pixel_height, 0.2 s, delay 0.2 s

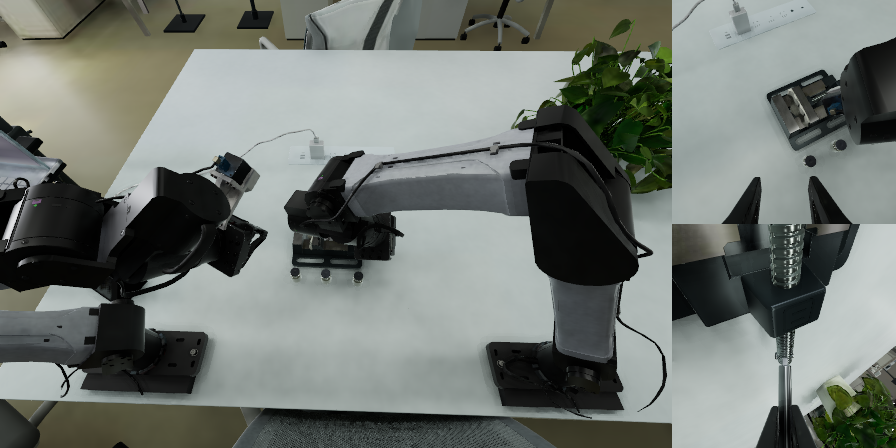R 98 487 302, 48 79 39, 5 -47 88, 10. L -141 387 248, 35 72 60, 87 0 -50, 36. Camera 563, -1 83 56, 100 1 0

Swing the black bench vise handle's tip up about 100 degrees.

R389234075500501499520 L252231176500500500501
